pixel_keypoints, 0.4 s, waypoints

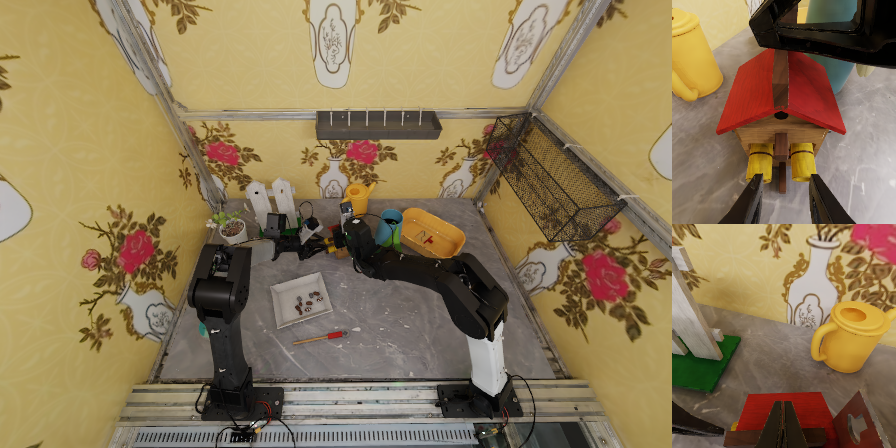R 19 -2 848, -30 -48 83, 95 -25 20, 0. L -49 69 883, 86 4 51, 33 72 -61, 32. Camera 802, -1 -64 -77

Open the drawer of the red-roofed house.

R519534515504511520509508520 L456525506491531509487518501
